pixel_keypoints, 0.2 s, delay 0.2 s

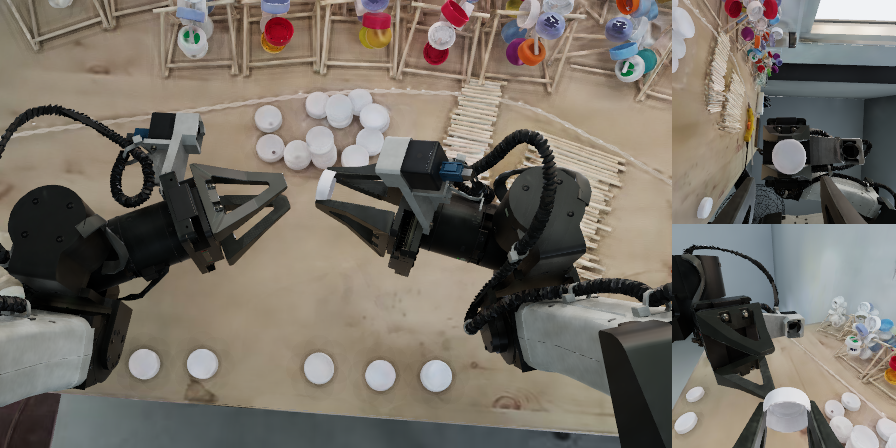R -2 -31 584, -95 -28 11, 30 -89 33, 28. L -56 -26 581, 93 -34 13, 1 -35 -94, 45. Camera 699, 0 -31 -95

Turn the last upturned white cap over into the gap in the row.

R630512494496489493510427488 L316529497441444491447487499
